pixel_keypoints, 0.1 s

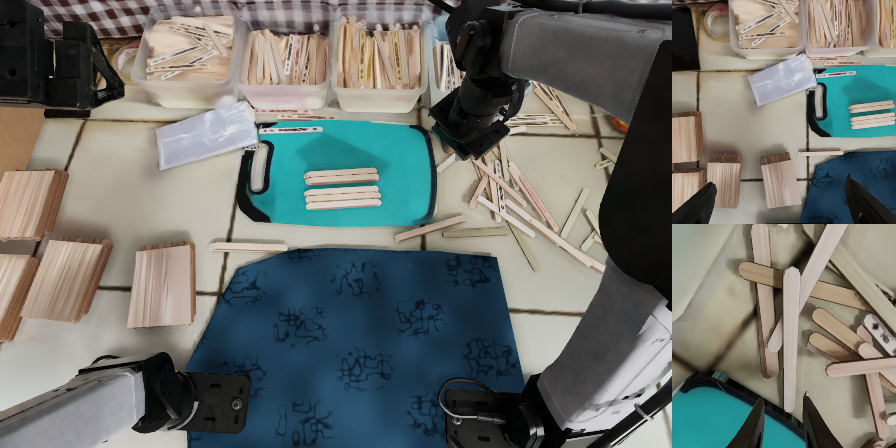R 194 -124 604, 8 27 96, 64 73 -26, 26. L -249 -126 332, 5 -9 99, 100 6 -5, 92. Camera 555, -2 -37 -93

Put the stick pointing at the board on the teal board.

R635332514607383510625407511 L103205500
